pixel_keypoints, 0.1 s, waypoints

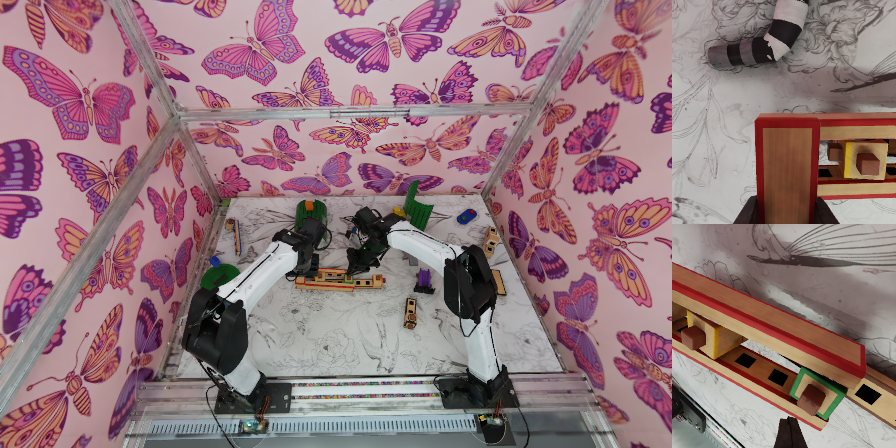R 45 157 899, -48 65 58, 82 10 56, 0. L -109 145 866, -10 37 92, 99 7 8, 31. Camera 888, -1 -62 -78

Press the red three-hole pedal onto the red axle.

R533542513510575512515575512 L466555515468570510462570513
